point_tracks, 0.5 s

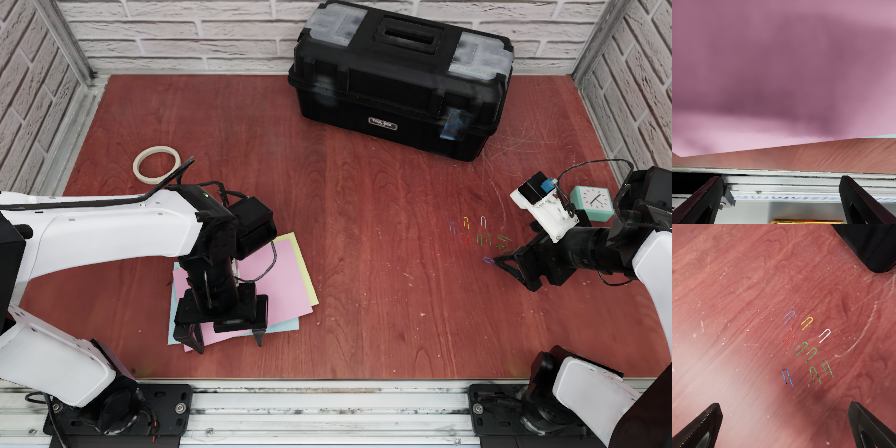R 290 31 698, -42 -1 91, 76 -55 35, 93. L -162 179 679, 4 80 59, 99 -10 6, 84. Camera 707, 0 -53 -85
0: (593.9, 248.8, 0.589)
1: (498.5, 265.2, 0.678)
2: (542.8, 224.0, 0.717)
10: (213.7, 284.5, 0.608)
11: (264.2, 337.6, 0.683)
12: (195.1, 345.4, 0.676)

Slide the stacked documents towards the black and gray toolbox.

0: (593.8, 249.0, 0.592)
1: (499.3, 266.1, 0.682)
2: (543.8, 225.6, 0.721)
10: (213.5, 284.7, 0.608)
11: (264.2, 337.7, 0.683)
12: (194.7, 345.6, 0.676)
